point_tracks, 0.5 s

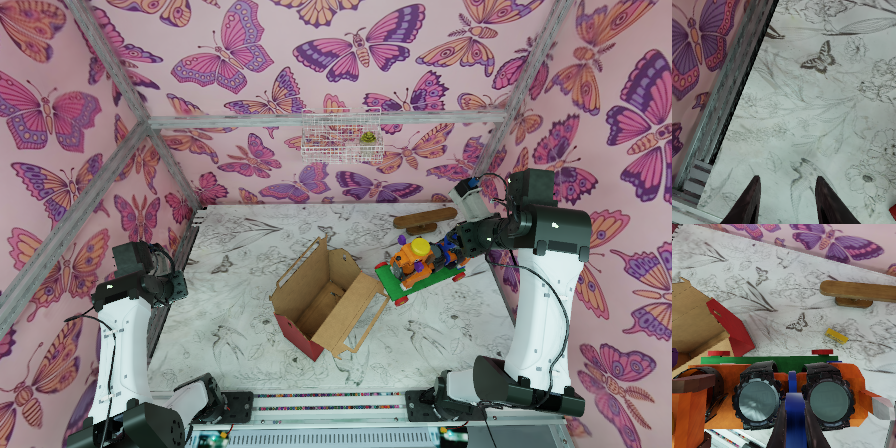R 262 27 638, -30 7 95, 91 -27 31, 12. L -424 172 758, -16 20 97, 93 -29 21, 40. Camera 906, -1 -63 -77
0: (499.0, 234.0, 0.524)
1: (448.0, 238.3, 0.633)
2: (459.2, 234.2, 0.643)
10: (155.0, 290.2, 0.642)
11: (187.3, 285.4, 0.764)
12: (163.5, 292.9, 0.751)

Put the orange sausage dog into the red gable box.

0: (475.0, 236.5, 0.505)
1: (425.2, 240.2, 0.611)
2: (431.7, 236.1, 0.619)
10: (154.9, 290.1, 0.642)
11: (187.3, 285.3, 0.764)
12: (163.5, 292.9, 0.751)
